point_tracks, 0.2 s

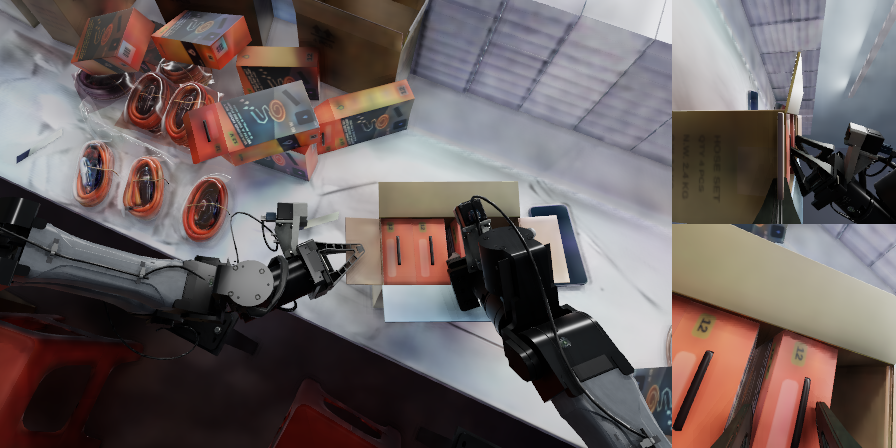R 207 46 654, 0 -34 94, 93 -34 -12, 47. L 31 41 655, 88 -37 28, 14 -36 -92, 2. Camera 805, 0 -36 -93
0: (500.8, 293.1, 0.542)
1: (451.1, 261.1, 0.658)
2: (493.7, 246.7, 0.650)
10: (283.8, 283.7, 0.622)
11: (357.5, 249.0, 0.645)
12: (354.9, 253.2, 0.665)

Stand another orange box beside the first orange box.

0: (502.8, 293.2, 0.538)
1: (453.3, 261.2, 0.655)
2: (495.5, 245.7, 0.645)
10: (283.9, 283.7, 0.622)
11: (357.5, 249.1, 0.646)
12: (355.0, 253.0, 0.664)
